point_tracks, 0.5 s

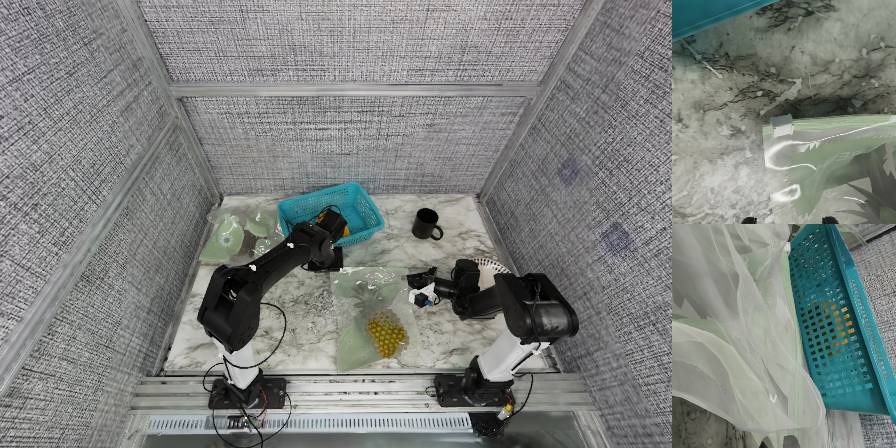R 225 176 900, -87 -16 47, 1 -95 -32, 5. L -16 136 875, 17 44 88, 98 -11 -14, 30. Camera 887, 0 -63 -78
0: (444.7, 288.5, 0.844)
1: (405.3, 281.8, 0.903)
2: (406.0, 275.1, 0.896)
10: (322.5, 254.3, 0.769)
11: (338.7, 266.7, 0.871)
12: (322.9, 268.1, 0.878)

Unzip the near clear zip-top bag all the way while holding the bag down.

0: (444.3, 290.4, 0.844)
1: (404.7, 283.8, 0.900)
2: (405.2, 278.2, 0.894)
10: (322.9, 254.0, 0.781)
11: (338.6, 265.8, 0.885)
12: (322.9, 267.3, 0.891)
